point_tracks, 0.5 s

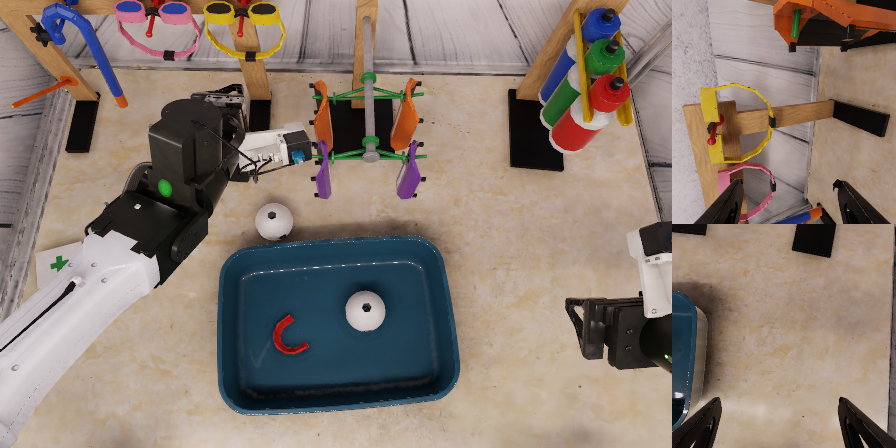R 327 96 536, -5 -20 98, 100 -7 3, 87. L -135 -154 625, 14 -68 72, 1 72 69, 69. Camera 754, 0 -34 -94
0: (693.6, 352.5, 0.418)
1: (566.5, 307.6, 0.534)
2: (654.2, 301.0, 0.537)
10: (209.9, 164.0, 0.539)
11: (244.1, 140.6, 0.656)
12: (233.8, 83.2, 0.594)

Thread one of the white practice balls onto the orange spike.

0: (693.8, 352.7, 0.418)
1: (566.3, 307.7, 0.534)
2: (654.5, 301.0, 0.537)
10: (215.3, 203.7, 0.529)
11: (265.1, 196.7, 0.651)
12: (254.2, 131.6, 0.604)
